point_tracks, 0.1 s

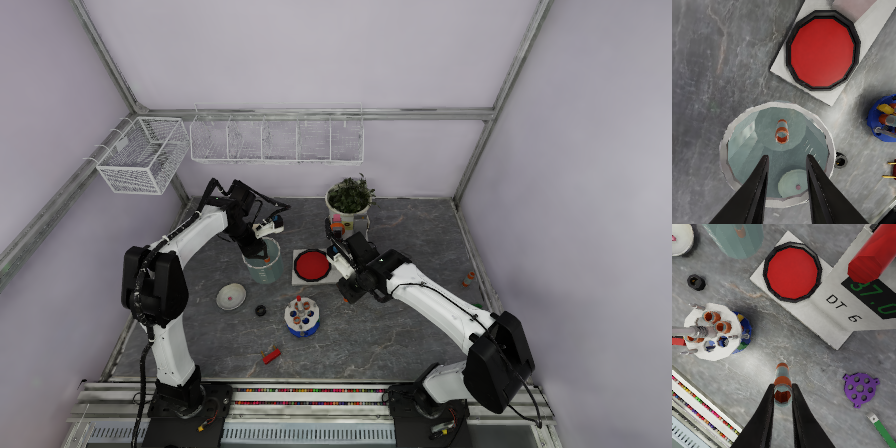R 34 176 809, -29 34 89, 75 -50 44, 19. L -238 87 923, 25 52 82, 52 64 -57, 36. Camera 886, 0 -64 -77
0: (364.2, 279.5, 0.702)
1: (342.9, 291.2, 0.801)
2: (353.1, 282.8, 0.818)
10: (241.6, 232.6, 0.825)
11: (264.5, 257.5, 0.907)
12: (257.8, 245.3, 0.938)

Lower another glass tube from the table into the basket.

0: (340.6, 285.9, 0.669)
1: (321.9, 297.1, 0.767)
2: (326.8, 291.8, 0.777)
10: (240.6, 229.4, 0.819)
11: (265.3, 253.0, 0.903)
12: (258.8, 240.3, 0.934)
